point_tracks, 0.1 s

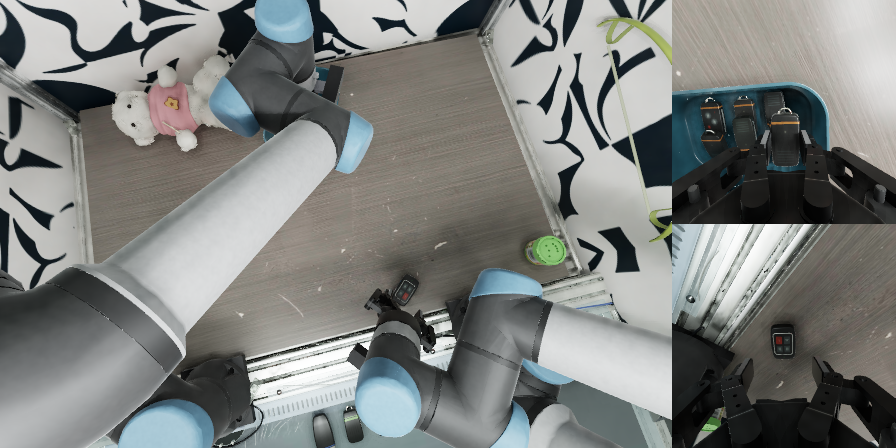R 136 166 633, 28 -13 95, -81 -56 16, 62. L -72 -220 700, 0 21 98, -23 95 -21, 30. Camera 744, 0 -20 -98
0: (397.8, 333.1, 0.519)
1: (420.2, 317.8, 0.627)
2: (386.0, 293.5, 0.640)
10: (297.9, 92.7, 0.582)
11: (301.4, 135.9, 0.694)
12: (306.9, 116.3, 0.705)

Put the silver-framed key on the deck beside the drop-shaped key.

0: (397.8, 333.0, 0.519)
1: (420.3, 317.8, 0.627)
2: (385.9, 293.4, 0.640)
10: (287.6, 87.8, 0.588)
11: (294.7, 125.3, 0.703)
12: (296.5, 117.2, 0.707)
